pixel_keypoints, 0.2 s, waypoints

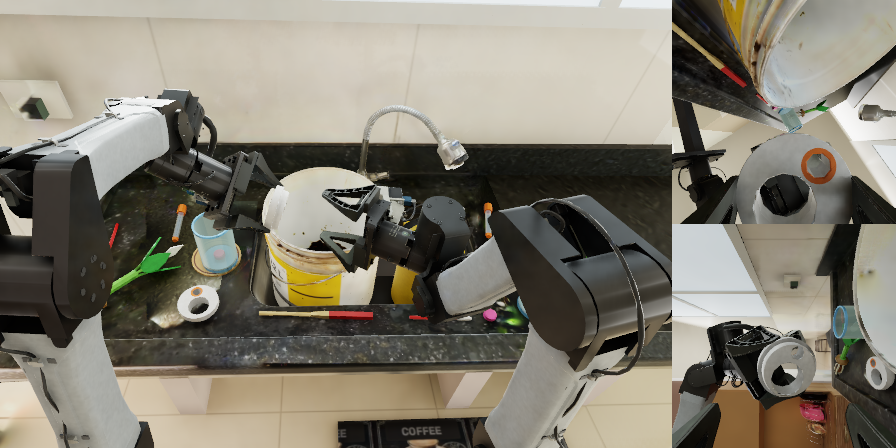R -12 -11 663, -89 -36 29, -5 70 71, 91. L -108 -28 674, 74 36 57, 24 -93 29, 76. Camera 702, 4 -70 -71

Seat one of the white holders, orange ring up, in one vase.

R562531500494449497491526503 L359415532428443538399506562
